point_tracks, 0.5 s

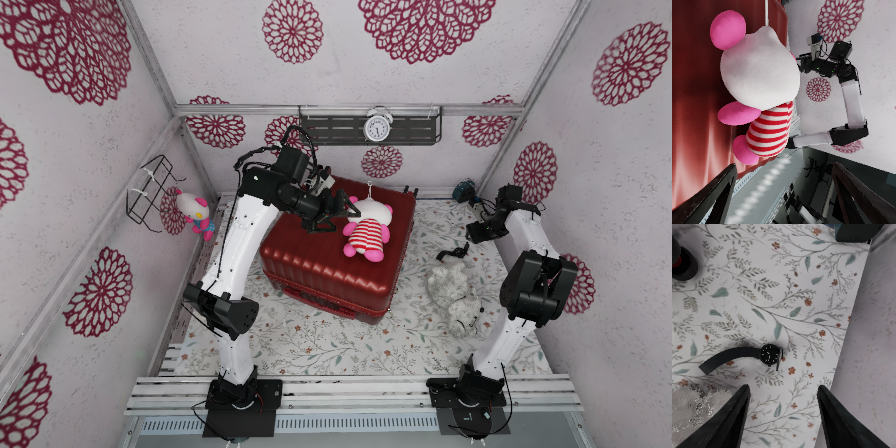R 484 37 960, 1 27 96, 96 -28 7, 64. L 18 -7 689, 80 33 51, 60 -39 -70, 92. Camera 894, 0 -63 -77
0: (495.9, 225.7, 0.844)
1: (465.6, 238.2, 0.957)
2: (488.2, 231.3, 0.963)
10: (301.4, 203.4, 0.629)
11: (358.2, 211.7, 0.650)
12: (330.0, 229.6, 0.728)

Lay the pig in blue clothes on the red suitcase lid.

0: (509.5, 212.6, 0.765)
1: (470.4, 229.6, 0.876)
2: (503.0, 219.9, 0.885)
10: (280.8, 204.3, 0.632)
11: (334.6, 206.6, 0.685)
12: (304.7, 224.2, 0.750)
